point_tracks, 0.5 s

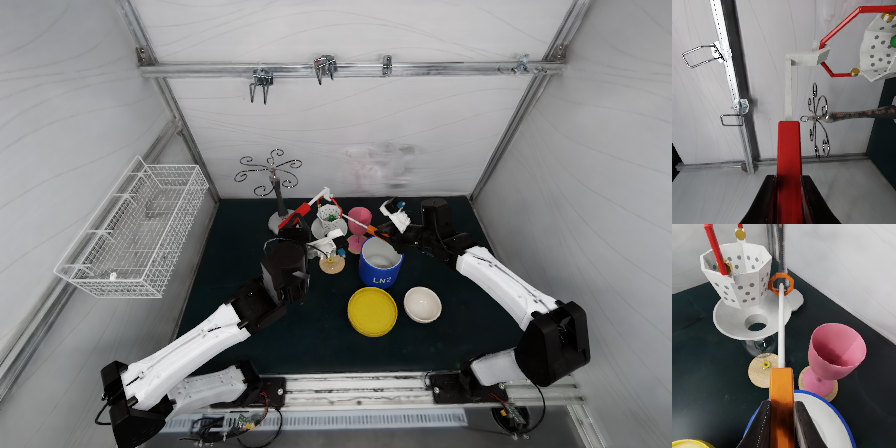R 131 22 810, -74 -8 67, 56 -63 54, 18. L -92 -7 650, -3 -74 67, -4 67 74, 18. Camera 888, 0 -64 -77
0: (418.2, 235.9, 0.731)
1: (377.2, 235.5, 0.800)
2: (383.1, 227.2, 0.821)
10: (293.5, 263.0, 0.570)
11: (298.0, 226.1, 0.664)
12: (297.0, 215.3, 0.636)

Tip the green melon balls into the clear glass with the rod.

0: (412.6, 232.6, 0.735)
1: (373.7, 230.1, 0.809)
2: (376.9, 225.7, 0.820)
10: (293.5, 263.0, 0.570)
11: (297.8, 223.6, 0.658)
12: (297.2, 217.9, 0.643)
